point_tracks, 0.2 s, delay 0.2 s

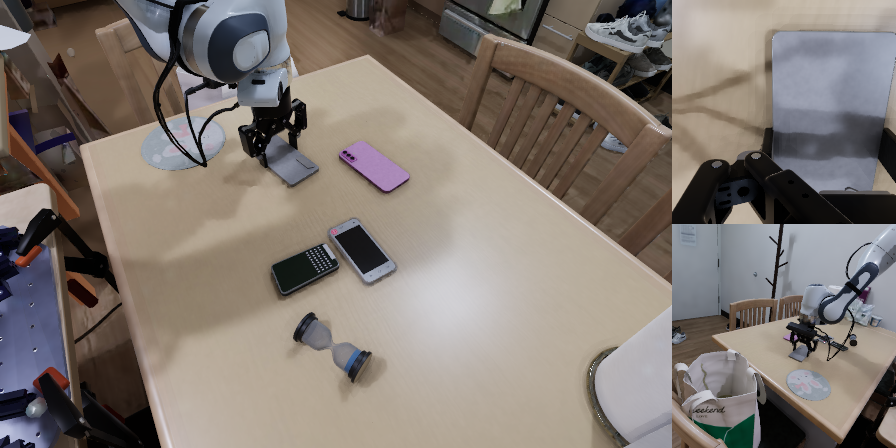R -119 -142 792, 0 63 78, 74 -53 42, 75. Camera 533, -1 -63 -78
0: (271.3, 105.4, 0.699)
1: (260.2, 166.2, 0.772)
2: (296.8, 145.7, 0.812)

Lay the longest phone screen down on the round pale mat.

0: (262.7, 94.2, 0.682)
1: (260.4, 153.0, 0.764)
2: (282.4, 141.1, 0.787)
